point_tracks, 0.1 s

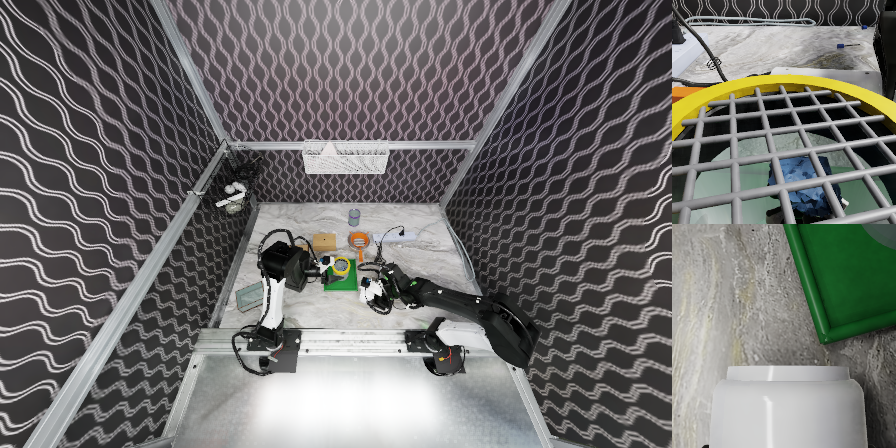R 148 305 839, -55 41 73, 27 -73 62, 64. L 19 213 909, 99 2 15, 8 78 -62, 70. Camera 887, -1 -63 -78
0: (392.5, 291.4, 0.752)
1: (369.3, 305.7, 0.813)
2: (372.5, 286.8, 0.865)
10: (313.9, 270.8, 0.891)
11: (341.1, 279.7, 0.881)
12: (339.3, 261.5, 0.937)

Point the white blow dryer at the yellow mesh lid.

0: (392.5, 291.4, 0.752)
1: (370.0, 301.7, 0.824)
2: (371.9, 290.5, 0.855)
10: (313.9, 270.8, 0.891)
11: (341.0, 278.6, 0.884)
12: (339.4, 262.5, 0.933)
